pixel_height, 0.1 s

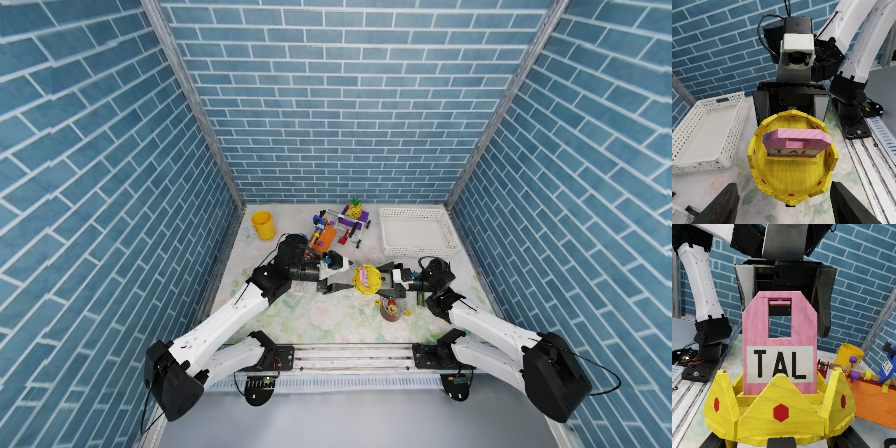R 121 624 307, -100 -1 3, 3 -25 97, 59. L 45 580 304, 96 28 6, 0 23 -97, 65. Camera 864, 1 76 65, 100 -1 0

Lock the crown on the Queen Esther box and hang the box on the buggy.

R373281241500500500490 L350274300503505496501
